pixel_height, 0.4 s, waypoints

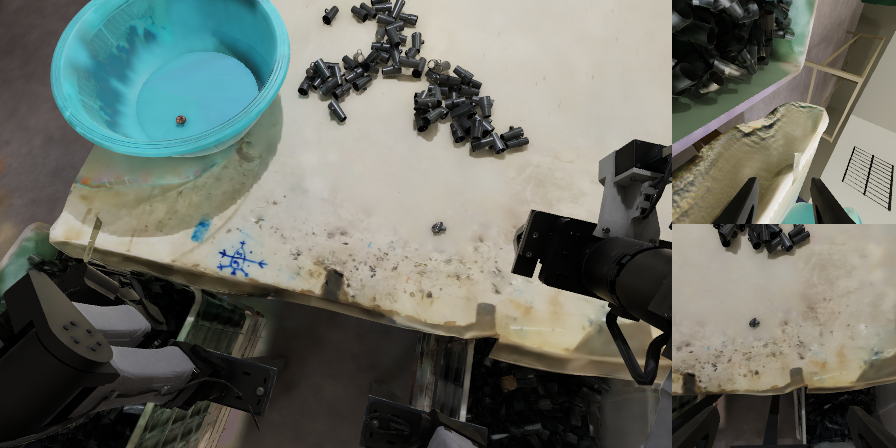R 263 397 109, 13 89 45, 97 -1 -26, 92. L -468 687 142, -70 52 49, -56 -82 8, 39. Camera 700, 0 94 33, 100 0 0

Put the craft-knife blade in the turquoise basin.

R563248303500500500501 L091268023502499507501
